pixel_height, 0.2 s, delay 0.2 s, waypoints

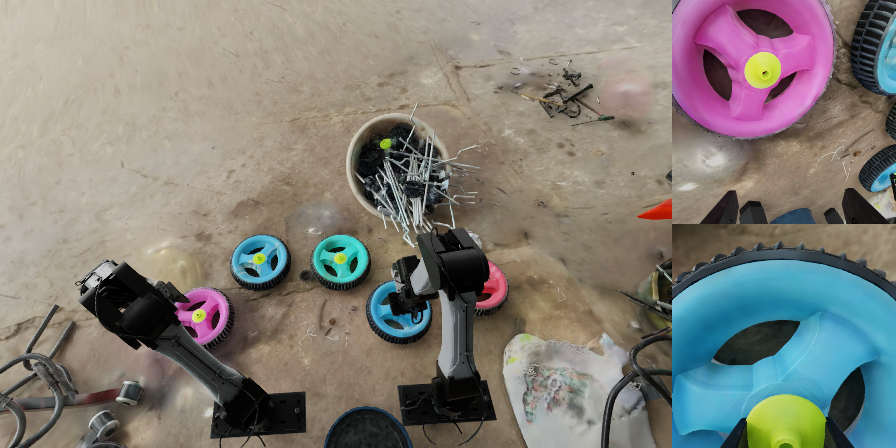R 184 1091 434, -7 97 21, 98 3 19, 43. L -441 968 378, 38 91 15, 62 -37 69, 63. Camera 1160, -1 83 56, 100 1 0

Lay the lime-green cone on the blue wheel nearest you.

R401307064499500499495 L178310192500500499499
